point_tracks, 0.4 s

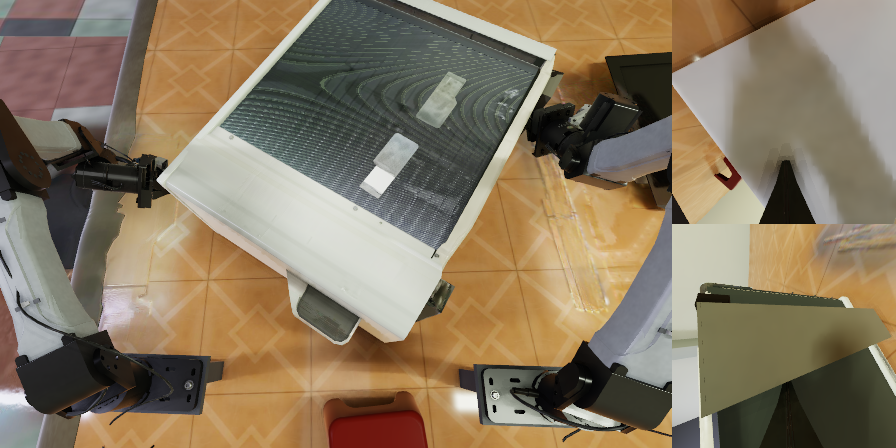R 433 -242 743, -14 -64 76, 24 72 65, 0. L -343 -86 751, 89 8 45, 31 -83 -47, 0. Camera 887, -1 -36 -93
0: (564.8, 139.6, 0.652)
1: (530.1, 111.7, 0.736)
2: (528.9, 120.1, 0.749)
10: (122.0, 178.9, 0.697)
11: (185.0, 182.2, 0.746)
12: (184.1, 190.0, 0.755)

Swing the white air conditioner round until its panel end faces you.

0: (568.9, 137.8, 0.661)
1: (528.6, 112.5, 0.747)
2: (527.4, 120.8, 0.760)
10: (119.4, 178.6, 0.670)
11: (184.9, 180.8, 0.721)
12: (184.1, 188.8, 0.731)
